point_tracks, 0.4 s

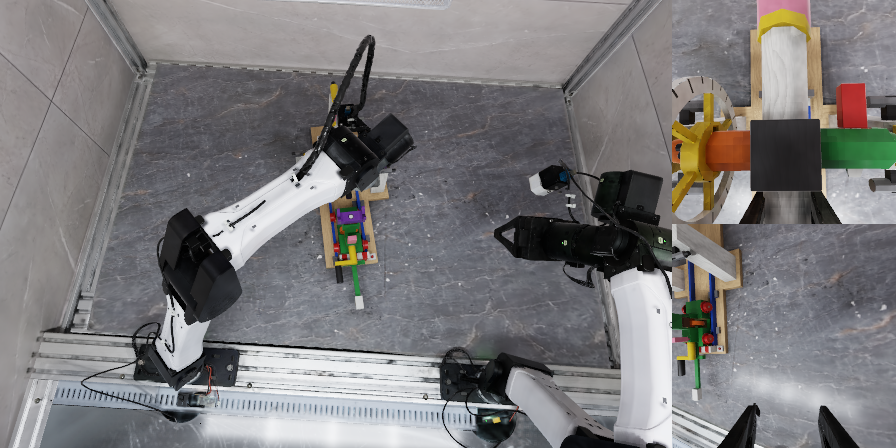R 311 18 672, -34 -8 94, 94 5 35, 44. L 19 -108 761, -8 -16 98, 99 -10 7, 26. Camera 829, 1 -34 -94
0: (574.4, 243.1, 0.559)
1: (497.2, 233.5, 0.660)
2: (525.0, 235.0, 0.683)
10: (353.2, 171.4, 0.643)
11: (356.7, 169.2, 0.762)
12: (334.1, 171.2, 0.759)

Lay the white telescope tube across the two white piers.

0: (574.5, 243.2, 0.559)
1: (497.1, 233.6, 0.660)
2: (525.2, 235.0, 0.683)
10: (353.4, 172.9, 0.645)
11: (354.1, 171.0, 0.764)
12: (336.8, 172.5, 0.762)
